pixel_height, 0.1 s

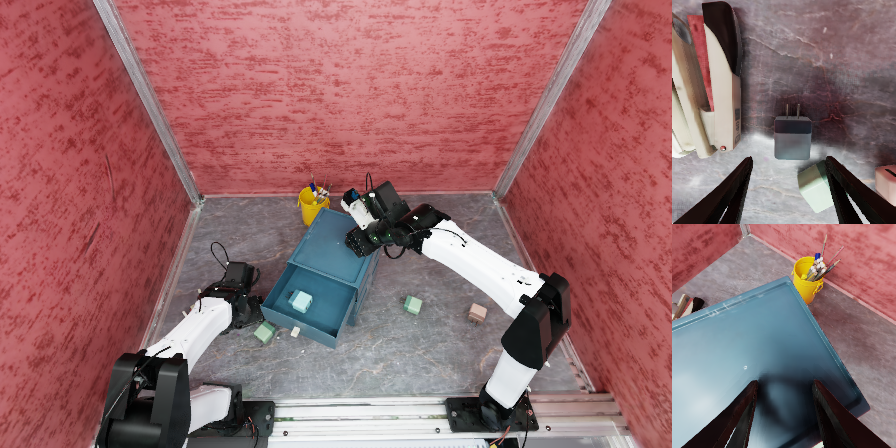R 52 645 502, -41 77 49, 76 -1 65, 54. L -252 835 370, -12 95 28, 94 2 35, 71. Camera 880, 0 76 65, 100 0 0

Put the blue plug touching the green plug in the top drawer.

R360244207492501494501 L246314034505501500501
